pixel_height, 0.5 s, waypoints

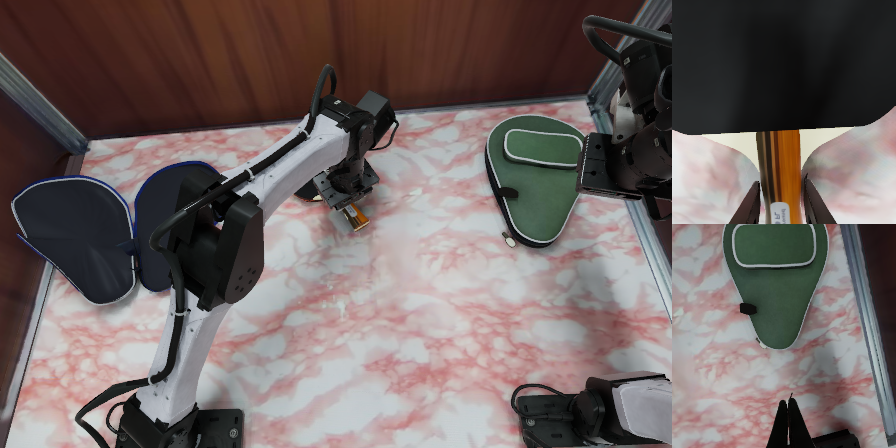R 303 498 291, 9 94 32, 97 -1 -24, 0. L -43 697 390, -7 100 7, 86 2 51, 28. Camera 729, -8 89 44, 100 9 0

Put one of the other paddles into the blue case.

R597183230500500500500 L341197057499499504472
